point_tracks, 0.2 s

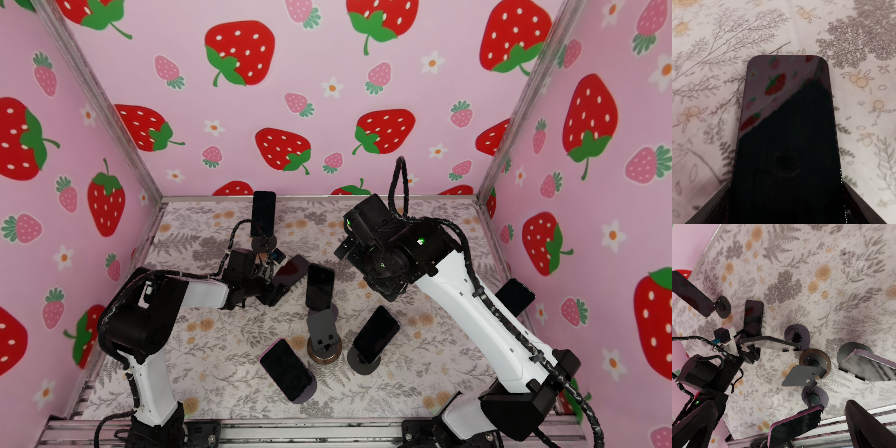R 58 90 707, -19 23 95, 76 66 0, 95. L -173 175 1027, 47 7 88, 73 53 -43, 71. Camera 917, -1 -64 -77
0: (383.1, 260.4, 0.592)
1: (342.9, 249.3, 0.707)
2: (385.4, 286.2, 0.707)
10: (250.1, 286.3, 0.921)
11: (288.1, 292.3, 1.007)
12: (267.9, 273.8, 1.047)

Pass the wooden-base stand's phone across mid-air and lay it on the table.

0: (383.1, 260.4, 0.592)
1: (342.8, 249.3, 0.707)
2: (385.4, 286.3, 0.707)
10: (251.1, 285.5, 0.926)
11: (284.9, 287.4, 1.018)
12: (274.2, 277.1, 1.041)
